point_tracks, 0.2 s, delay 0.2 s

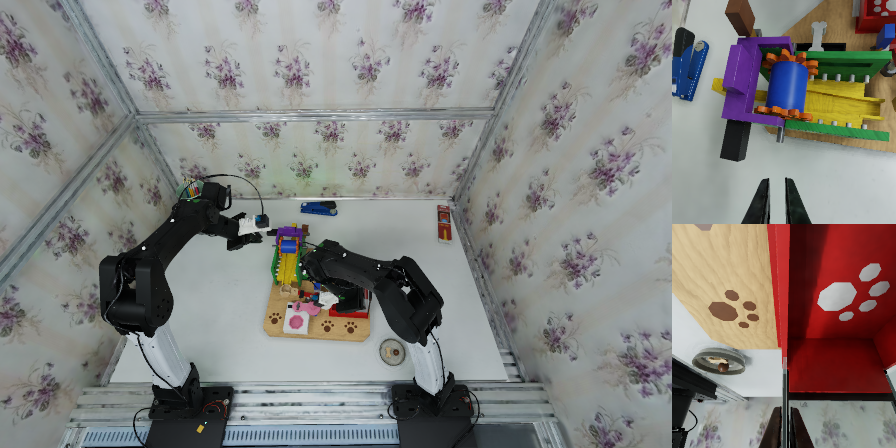R 75 235 837, 50 58 64, 7 -77 64, 5. L -241 48 899, 56 32 76, 11 89 -45, 11. Camera 887, 0 -64 -77
0: (341.6, 287.1, 0.760)
1: (361.8, 309.5, 0.829)
2: (361.9, 301.3, 0.845)
10: (225.3, 227.3, 0.807)
11: (258.1, 243.9, 0.892)
12: (258.2, 234.8, 0.906)

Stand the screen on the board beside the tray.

0: (337.3, 282.6, 0.738)
1: (359.3, 308.1, 0.802)
2: (359.5, 295.4, 0.826)
10: (225.2, 227.3, 0.808)
11: (258.1, 243.9, 0.893)
12: (258.2, 234.8, 0.907)
